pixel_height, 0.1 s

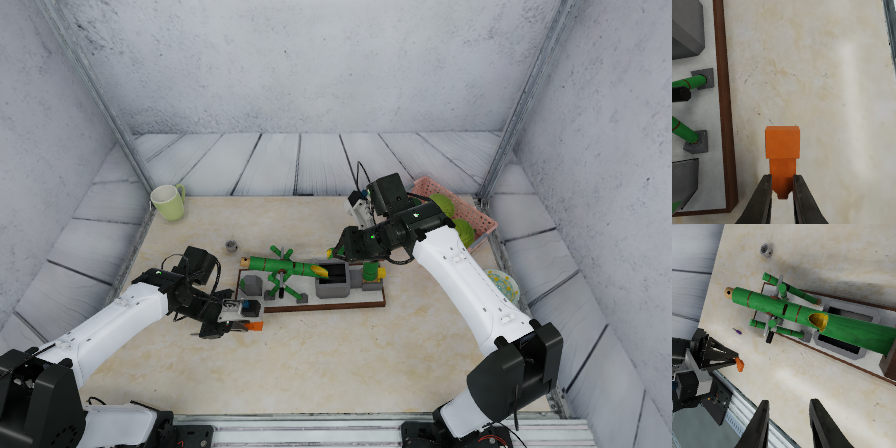R 12 614 441, -61 75 25, 78 52 35, 28. L -217 768 347, 54 84 5, -7 10 -99, 17. Camera 881, 0 76 65, 100 0 0

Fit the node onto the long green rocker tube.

R323251271483502504501 L250308150502488481483
